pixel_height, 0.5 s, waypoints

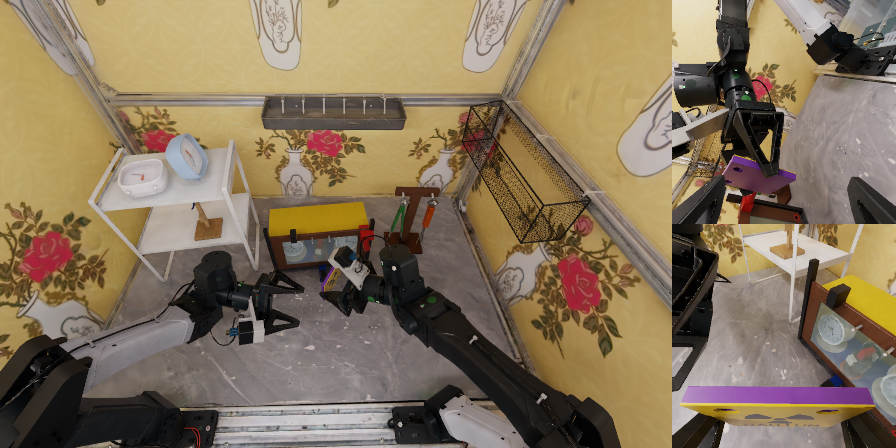R -2 592 327, -81 42 40, 43 -1 90, 80. L -84 590 263, 98 9 -16, -15 89 -43, 91. Camera 801, 1 76 65, 100 -1 0

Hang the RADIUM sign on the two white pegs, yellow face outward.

R332259185499584507494 L279324178433448529501
